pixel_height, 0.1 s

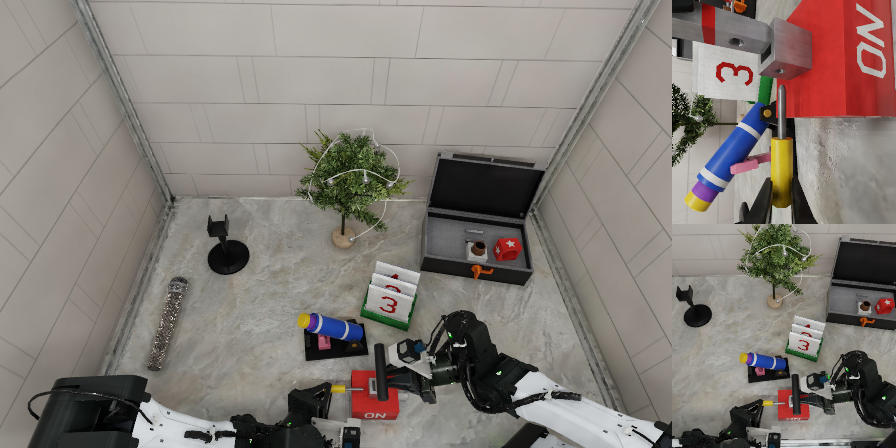R 103 779 267, -92 39 -1, -1 -5 -100, 18. L -10 841 261, 52 43 74, 0 87 -50, 15. Camera 922, 1 76 65, 100 -1 0

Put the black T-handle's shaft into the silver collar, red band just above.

R384377145504499503484 L330390082500498500485
